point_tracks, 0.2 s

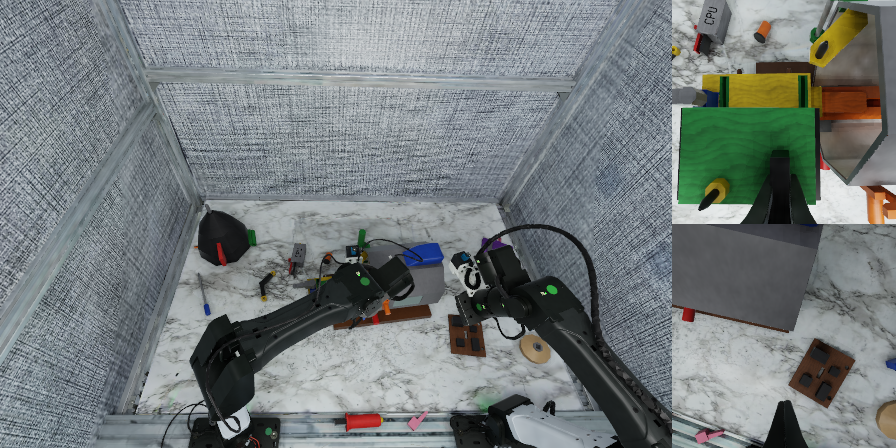R 293 191 761, -17 28 94, 94 -25 24, 0. L 41 173 786, -7 16 99, 99 -9 9, 12. Camera 900, 3 -63 -78
0: (492.9, 302.5, 0.647)
1: (457.2, 306.7, 0.758)
2: (464.4, 304.0, 0.763)
10: (360.3, 299.0, 0.667)
11: (359.6, 294.7, 0.787)
12: (346.6, 296.1, 0.784)

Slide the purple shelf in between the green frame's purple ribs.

0: (492.8, 302.4, 0.647)
1: (457.3, 306.7, 0.758)
2: (464.4, 304.1, 0.763)
10: (359.9, 296.6, 0.674)
11: (356.9, 291.7, 0.793)
12: (348.9, 292.5, 0.792)
